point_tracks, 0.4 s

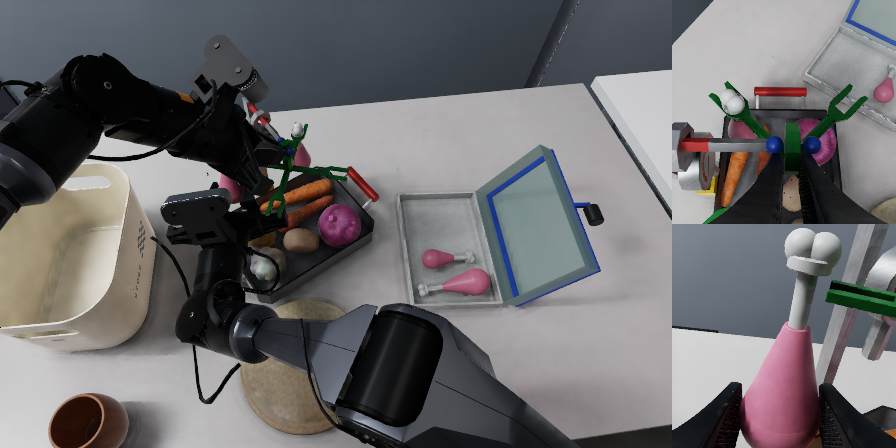R -153 -50 644, -8 -75 65, 99 -15 -5, 41. L -80 -90 544, 58 4 81, 57 69 -45, 8. Camera 639, 0 -53 -85
0: (224.7, 255.4, 0.565)
1: (211.4, 193.2, 0.645)
2: (252.2, 186.9, 0.642)
10: (188.4, 130.0, 0.446)
11: (276.9, 158.2, 0.537)
12: (265.5, 144.3, 0.550)

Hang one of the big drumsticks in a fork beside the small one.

0: (229.4, 256.9, 0.564)
1: (219.1, 193.7, 0.643)
2: (253.4, 188.6, 0.641)
10: (188.6, 129.9, 0.446)
11: (275.4, 156.1, 0.539)
12: (267.3, 146.1, 0.548)
